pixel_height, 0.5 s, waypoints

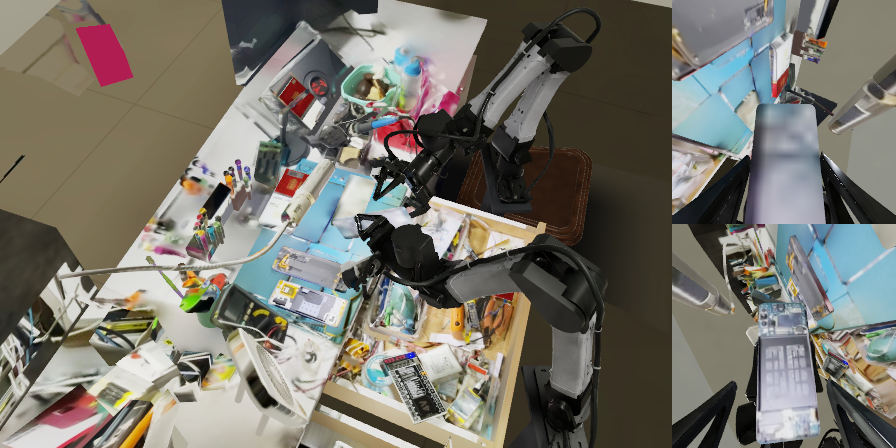R 107 981 750, -66 35 -66, 49 87 -3, 91. L 64 1008 715, -51 30 80, -44 -90 6, 70. Camera 1140, 0 81 59, 100 0 0

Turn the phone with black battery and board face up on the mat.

R394216159498504497501 L368229133499499500489
